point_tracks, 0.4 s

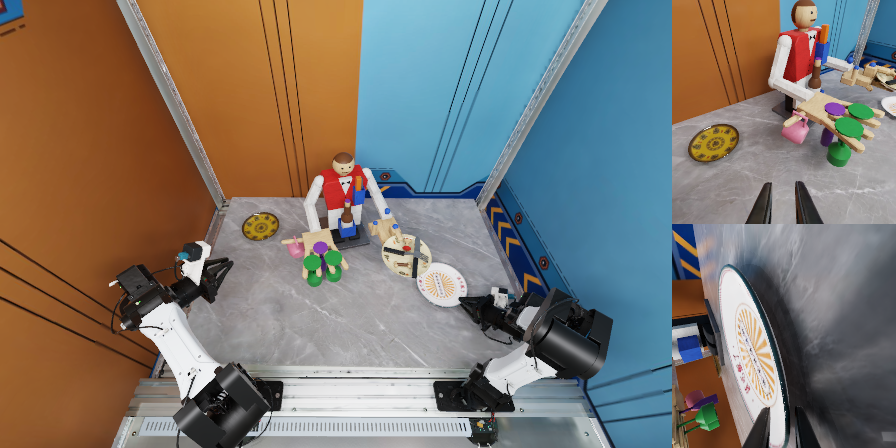R 418 256 907, -49 -17 85, 32 87 36, 17. L -279 100 701, 55 -46 70, 82 44 -36, 17. Camera 885, -1 -64 -77
0: (499.4, 318.8, 0.805)
1: (462.1, 297.5, 0.901)
2: (463.9, 306.2, 0.914)
10: (182.2, 293.2, 0.617)
11: (231.5, 266.8, 0.694)
12: (221.7, 259.8, 0.707)

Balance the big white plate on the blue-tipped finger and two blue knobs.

0: (499.4, 318.8, 0.805)
1: (462.3, 297.7, 0.902)
2: (463.9, 305.8, 0.914)
10: (182.2, 293.2, 0.617)
11: (231.3, 266.8, 0.694)
12: (221.8, 259.9, 0.707)
